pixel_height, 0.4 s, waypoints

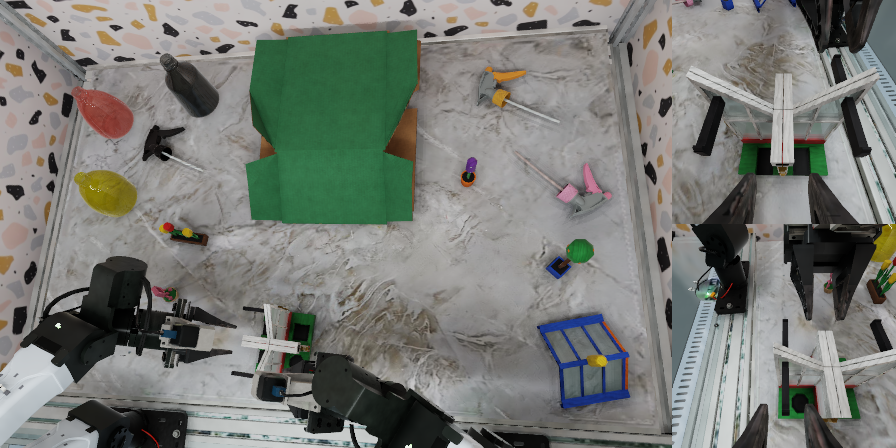R -195 707 -36, -84 53 12, 13 0 99, 27. L -307 732 28, 84 54 -11, -13 0 -99, 36. Camera 844, -17 95 27, 98 17 0

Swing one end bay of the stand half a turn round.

R275380121500500500499 L247341097500500499499
